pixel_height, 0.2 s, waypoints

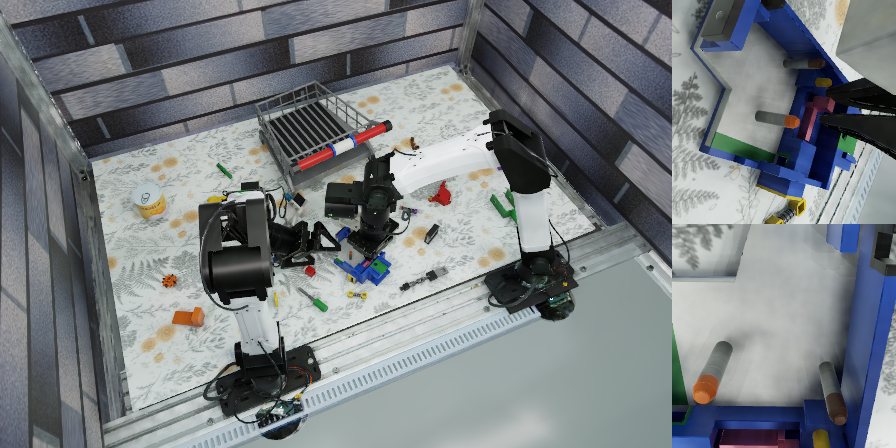R 76 912 584, -1 100 -1, 66 1 75, 16. L -30 884 568, 79 61 7, 61 -77 -15, 93. Camera 955, 0 81 59, 100 0 0

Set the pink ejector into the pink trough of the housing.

R372254042501500499501 L322254070500500500501
